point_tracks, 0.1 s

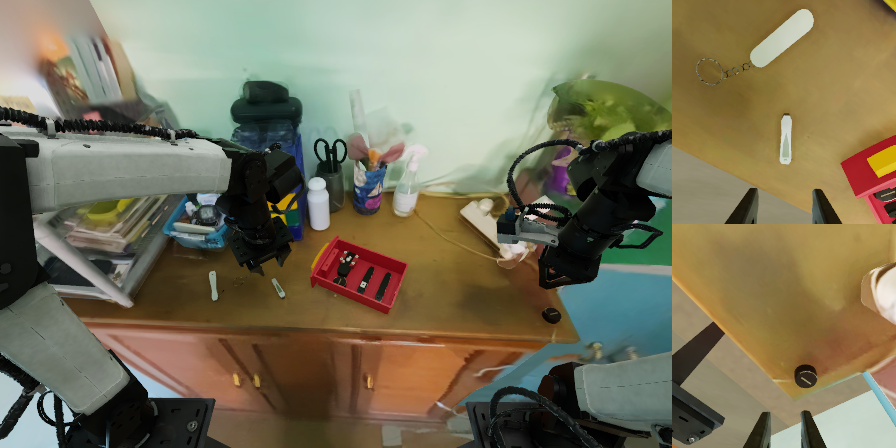R 372 96 511, 0 71 71, 63 -55 55, 19. L -131 83 575, 3 67 74, 85 -41 34, 34. Camera 555, -1 -69 -72
0: (589.7, 231.9, 0.426)
1: (545.0, 286.2, 0.500)
2: (550.2, 271.8, 0.521)
10: (255.8, 225.3, 0.487)
11: (282.5, 259.7, 0.585)
12: (257.4, 272.2, 0.566)

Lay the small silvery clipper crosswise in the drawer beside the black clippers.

0: (596.1, 229.7, 0.416)
1: (550.0, 284.7, 0.491)
2: (555.0, 270.0, 0.512)
10: (256.4, 229.8, 0.489)
11: (281.5, 265.0, 0.585)
12: (256.2, 277.2, 0.566)
